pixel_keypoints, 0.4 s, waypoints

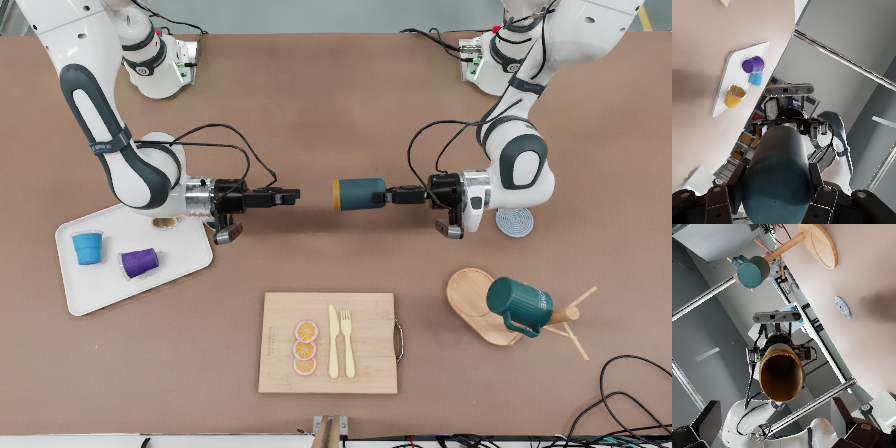R -78 -60 854, 100 -1 0, 0 -18 98, 90. L 84 -60 854, -100 6 5, -4 15 -99, 56. Camera 1042, -1 -34 -94

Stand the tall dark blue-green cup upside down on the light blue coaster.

R387452494440453493446447494 L626439478567451529568449481
